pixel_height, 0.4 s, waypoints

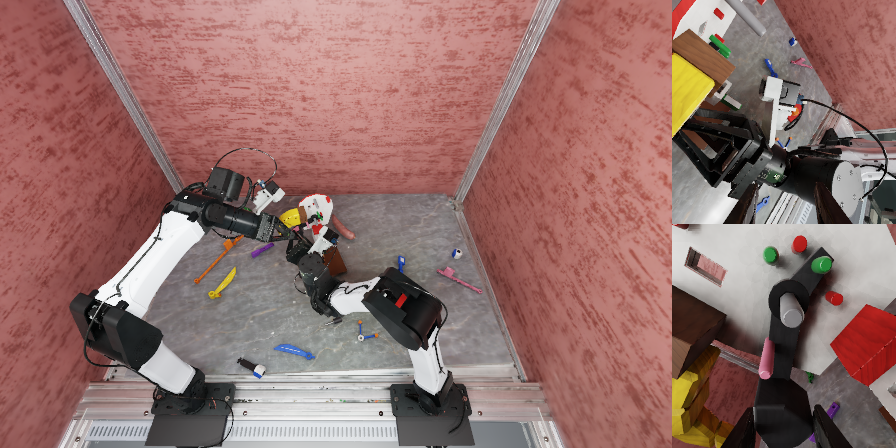R -112 694 522, -34 3 94, 54 82 17, 34. L -124 579 441, 80 58 11, 54 -64 -55, 37. Camera 889, 0 77 64, 100 0 0

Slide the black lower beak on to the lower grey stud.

R297237195500500500539 L286235310500500500499
